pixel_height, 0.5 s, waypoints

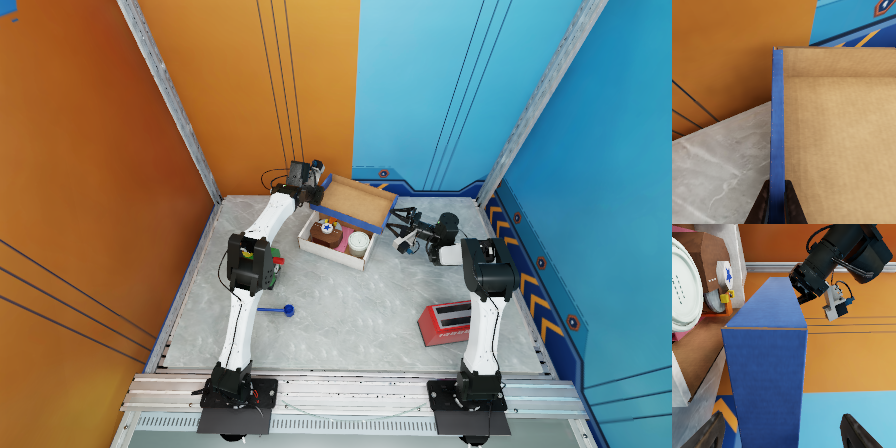R 189 728 625, -90 -4 44, 4 -100 -1, 74. L -71 717 747, 33 64 69, 90 0 -43, 9. Camera 882, 0 77 64, 100 0 0

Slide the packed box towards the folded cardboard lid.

R390220147498499499501 L318192164500500500491
